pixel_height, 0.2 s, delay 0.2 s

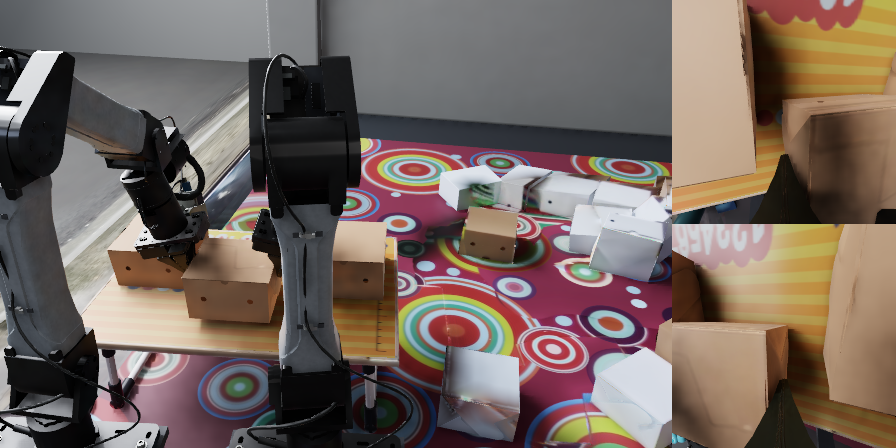R -87 513 739, -22 96 19, 97 23 -6, 0. L -230 523 750, 25 96 11, 97 -24 -10, 0. Camera 579, 0 50 86, 100 0 0

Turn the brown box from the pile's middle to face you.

R281278052499502503500 L200271052502505491500
